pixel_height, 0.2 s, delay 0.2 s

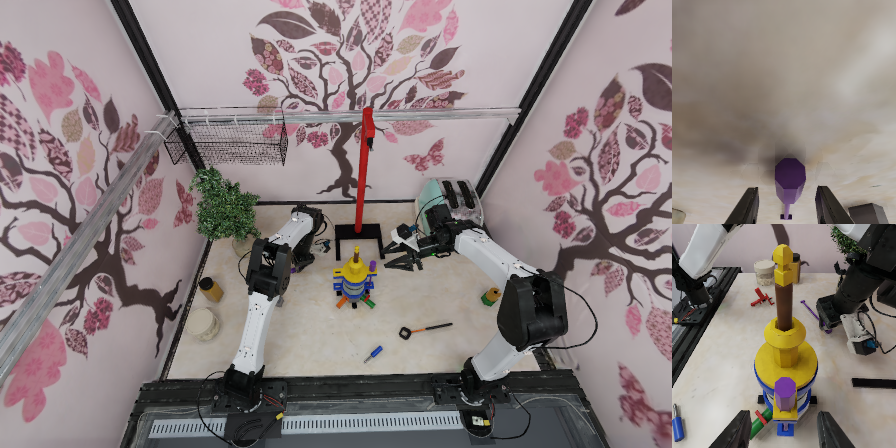R 145 676 439, -92 40 -6, -6 3 100, 42. L -154 863 530, -30 94 -15, 45 0 -89, 35. Camera 894, -1 76 65, 100 1 0

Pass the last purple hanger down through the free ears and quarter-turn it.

R388258218500500500501 L298267019499500500501
